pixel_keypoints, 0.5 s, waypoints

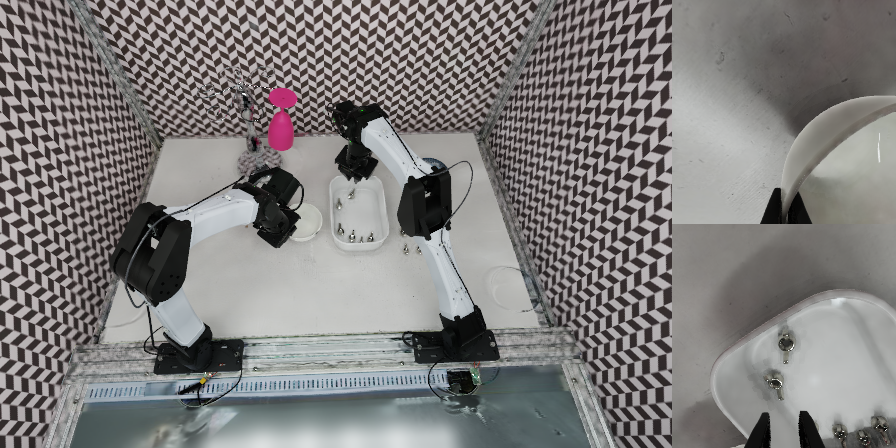R 51 -130 1003, -5 42 91, 86 47 -17, 20. L -131 30 950, 17 33 93, 60 -78 17, 6. Camera 891, 1 -53 -85

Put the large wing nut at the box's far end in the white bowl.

R517425576508453569521463567 L437494500454513499450520501
